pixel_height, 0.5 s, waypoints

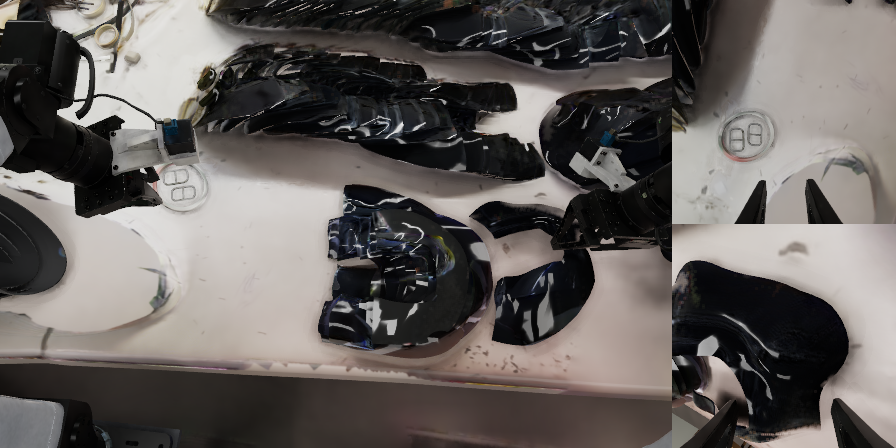R 341 682 282, -37 93 -7, 92 38 12, 69. L -218 595 314, 36 92 16, 20 9 -98, 30. Camera 723, 1 91 41, 100 -2 0

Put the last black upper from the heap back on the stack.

R576245035498500500501 L151189128500500500499
